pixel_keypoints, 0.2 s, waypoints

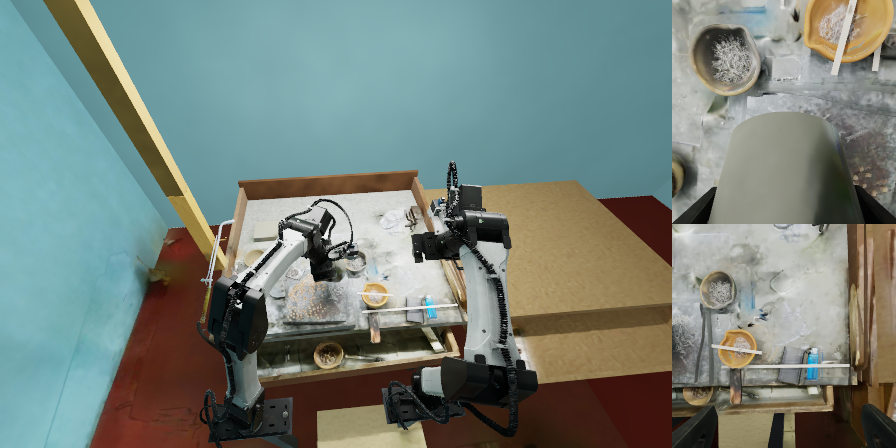R 252 71 706, -3 26 96, 100 -5 4, 94. L -20 139 862, 31 51 80, 14 81 -57, 78. Camera 878, -1 -68 -73

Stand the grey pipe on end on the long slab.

R616527500 L457549440466594457467557446
